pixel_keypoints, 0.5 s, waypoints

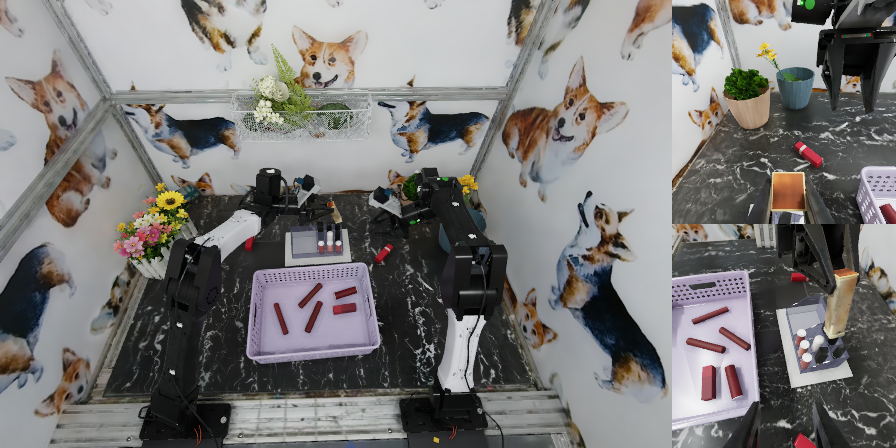R 106 9 881, -82 32 47, 7 -76 65, 37. L -20 -50 920, 97 2 23, 12 79 -60, 21. Camera 889, 0 -64 -77

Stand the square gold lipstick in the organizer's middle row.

R581479455539511459539490454 L444468504483486528482476521
